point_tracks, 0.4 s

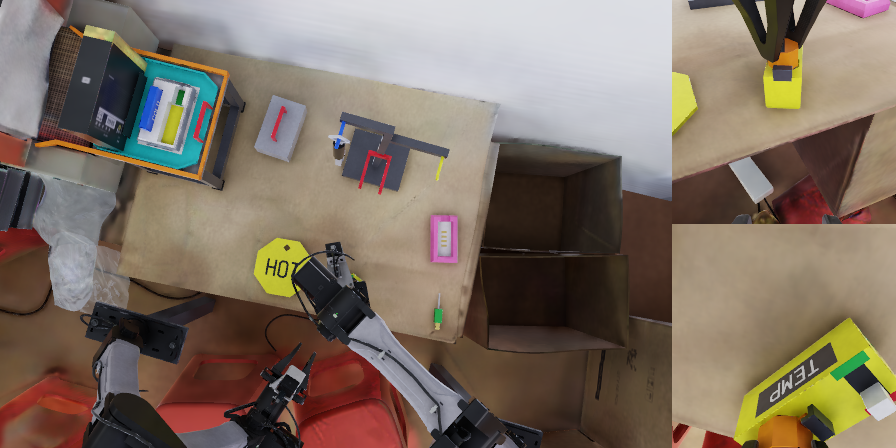R 12 154 946, 0 6 100, 99 -17 1, 23. L -66 273 957, 54 -76 36, 82 57 -3, 32. Camera 1010, 0 -6 -100
0: (342.7, 304.3, 0.826)
1: (331.8, 299.4, 0.945)
2: (352.1, 295.9, 0.946)
10: (270.9, 404.2, 0.914)
11: (314.7, 360.3, 0.956)
12: (294.7, 346.0, 0.958)

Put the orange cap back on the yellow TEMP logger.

0: (345.5, 306.4, 0.816)
1: (327.7, 301.6, 0.935)
2: (359.1, 296.4, 0.936)
